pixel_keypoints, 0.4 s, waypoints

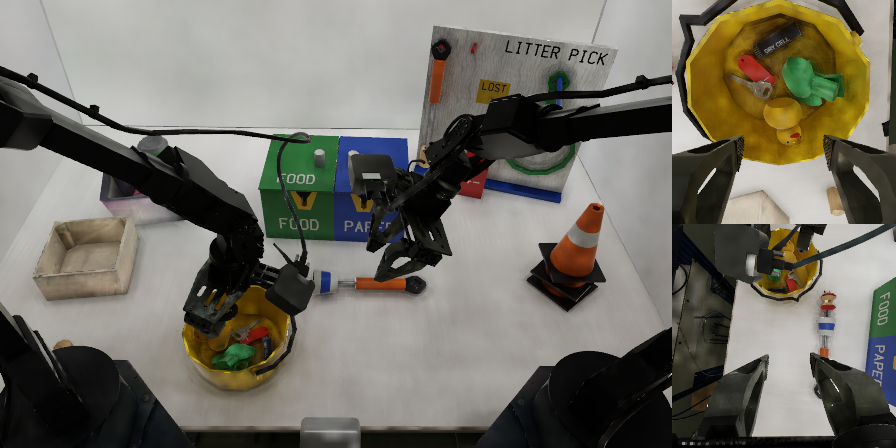R 57 49 701, -49 67 56, -11 -69 72, 47. L -165 126 736, -24 64 73, -31 66 -68, 65. Camera 697, 0 -72 -70

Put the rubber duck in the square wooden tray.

R594462500546583498538525502 L388597566368698559396627559
